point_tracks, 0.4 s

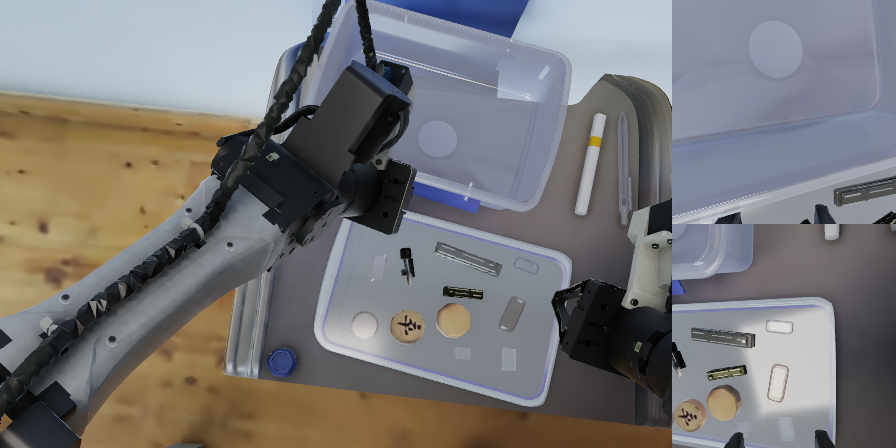R 224 77 620, -17 -17 97, 92 33 21, 35. L 55 -39 692, 45 -4 89, 85 33 -41, 36. Camera 744, 0 -23 -97
0: (662.2, 353.7, 0.503)
1: (553.8, 298.6, 0.614)
2: (604.0, 316.7, 0.625)
10: (338.1, 184.4, 0.584)
11: (414.1, 194.8, 0.680)
12: (366.3, 178.1, 0.703)

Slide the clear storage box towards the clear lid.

0: (662.2, 353.7, 0.503)
1: (553.6, 298.5, 0.613)
2: (603.8, 316.5, 0.625)
10: (338.3, 181.5, 0.584)
11: (415.0, 191.4, 0.679)
12: (367.7, 174.7, 0.702)
